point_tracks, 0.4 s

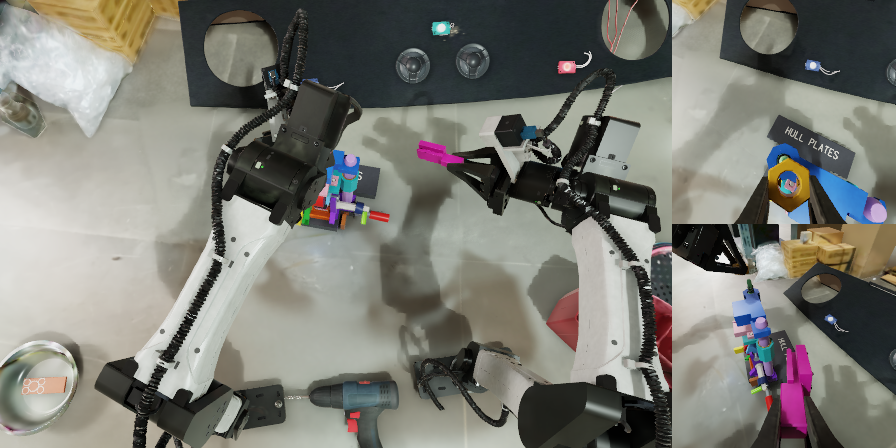R 189 -95 592, -81 -32 48, 49 -82 28, 16. L -71 -134 601, -17 -42 89, 96 -28 6, 27. Camera 829, 0 -31 -95
0: (539.5, 184.2, 0.535)
1: (452.5, 172.2, 0.587)
2: (461.7, 154.4, 0.597)
10: (297.5, 159.8, 0.494)
11: (305.6, 135.7, 0.603)
12: (276.9, 143.6, 0.600)

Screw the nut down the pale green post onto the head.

0: (539.5, 184.2, 0.535)
1: (454.5, 168.3, 0.590)
2: (459.7, 158.3, 0.595)
10: (300.4, 159.5, 0.514)
11: (294.7, 135.4, 0.618)
12: (282.9, 138.9, 0.616)
